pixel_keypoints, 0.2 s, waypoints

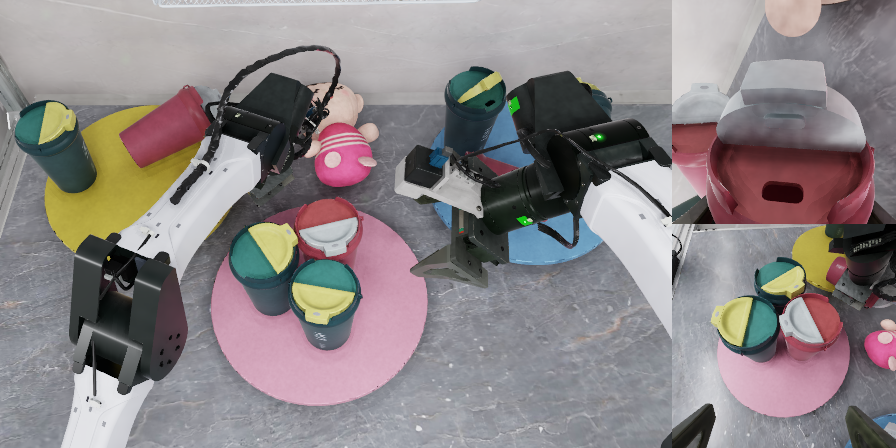R 97 10 727, -72 29 63, 10 -85 51, 93. L -140 -96 972, -33 -5 94, 58 78 24, 78. Camera 866, -2 -51 -86

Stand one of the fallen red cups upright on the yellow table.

R682462500585583498588449502 L420389479418426479387366484
